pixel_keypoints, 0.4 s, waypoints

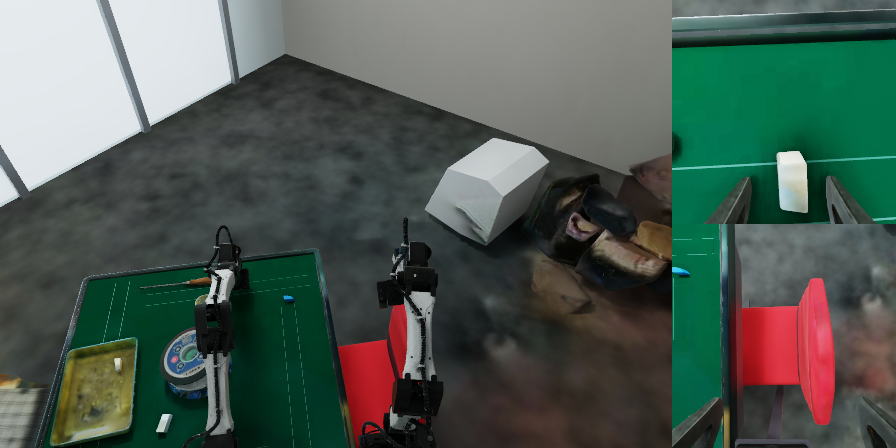R 174 196 1251, -7 30 95, 99 -9 10, 94. L -349 209 1636, -3 26 97, 99 -10 6, 53. Camera 1328, 0 -71 -71

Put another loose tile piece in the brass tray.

R573597500 L398581505416587505392590504
